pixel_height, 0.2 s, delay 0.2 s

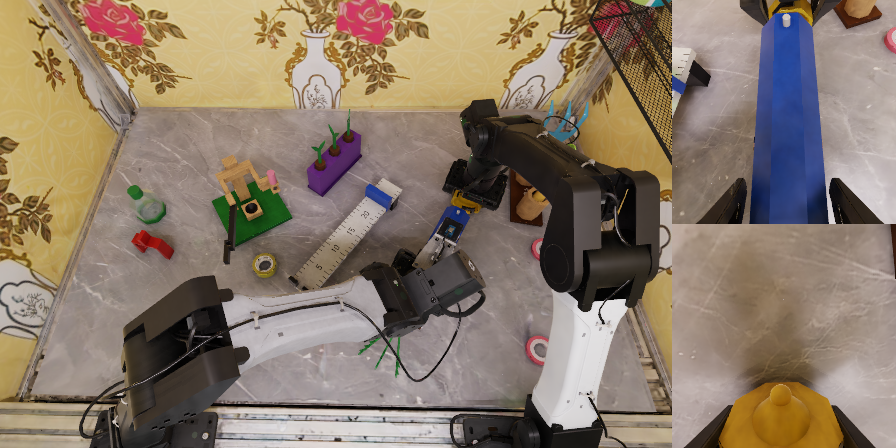R 273 691 446, 10 98 15, 88 -2 -47, 62. L 151 636 258, 34 73 59, 85 3 -53, 60. Camera 726, -2 87 49, 100 2 0

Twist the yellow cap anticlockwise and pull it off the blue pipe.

R468199033500500500460 L429268096501500498501
